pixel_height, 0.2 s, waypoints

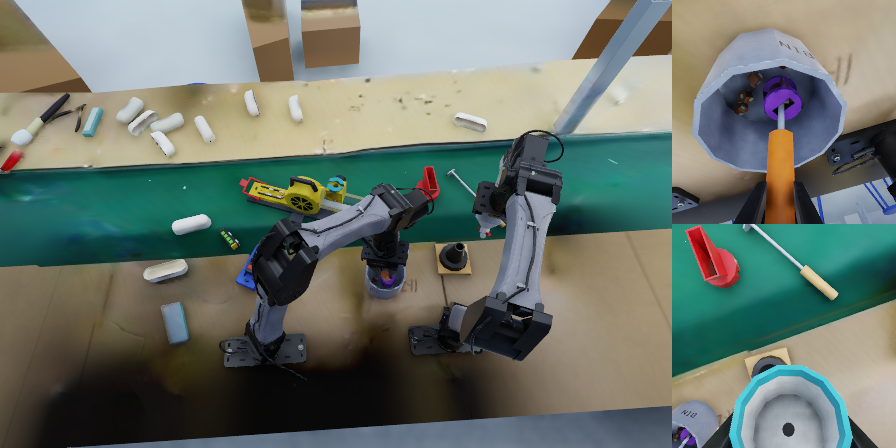R 344 750 450, 12 93 36, 96 -1 -29, 56. L 106 870 344, 8 96 -25, 96 -14 -22, 18. Camera 982, -2 88 48, 100 2 0

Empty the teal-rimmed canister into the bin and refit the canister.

R492208233500500500458 L387276102487472497482
